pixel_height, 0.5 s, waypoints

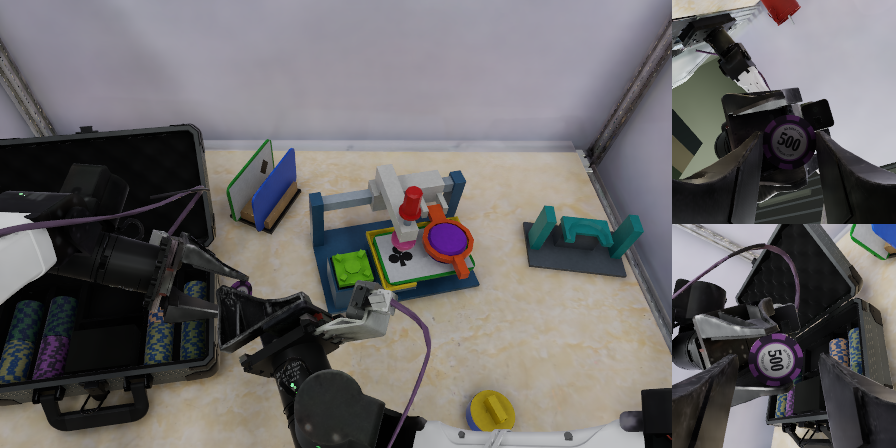R -92 482 256, -35 -1 94, 45 87 18, 58. L -114 488 268, 90 43 0, 28 -58 76, 38. Camera 719, 1 79 61, 100 -2 0

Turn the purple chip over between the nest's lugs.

R303307264499499463501 L267277214551527509462
